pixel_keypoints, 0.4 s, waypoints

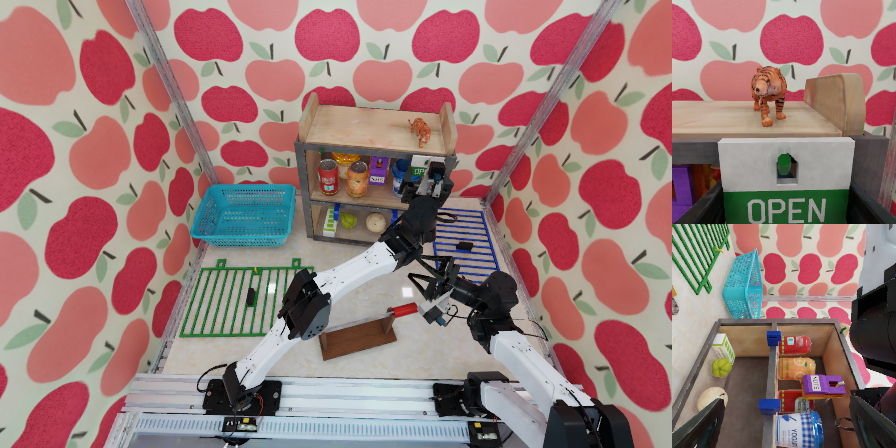R 210 117 715, -86 -40 32, 0 -61 -79, 93. L 229 -139 709, 16 -89 42, 99 14 -9, 76. Camera 867, 0 -62 -78

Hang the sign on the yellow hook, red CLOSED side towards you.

R626600500576583504586549496 L588481455601419456578415453
